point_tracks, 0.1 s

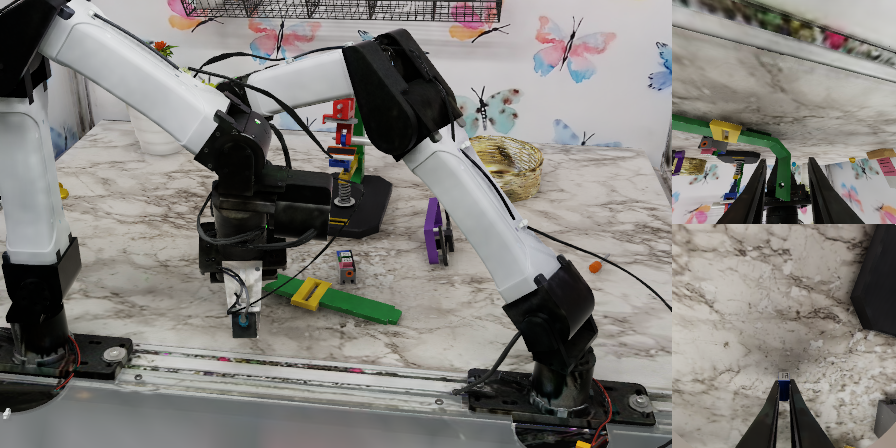R -124 20 1181, 0 73 69, 100 -3 3, 10. L -115 71 1014, -6 52 85, -99 4 -9, 38. Camera 617, 0 -88 -48
0: (245.9, 175.6, 1.098)
1: (242.1, 238.1, 1.180)
2: (262.4, 237.5, 1.181)
10: (241.4, 231.3, 0.912)
11: (222.7, 280.9, 1.011)
12: (268.4, 278.7, 1.017)

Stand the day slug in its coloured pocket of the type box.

0: (245.1, 161.5, 1.088)
1: (244.1, 225.1, 1.171)
2: (257.8, 224.7, 1.171)
10: (241.5, 231.2, 0.912)
11: (222.7, 280.8, 1.011)
12: (268.6, 278.6, 1.017)
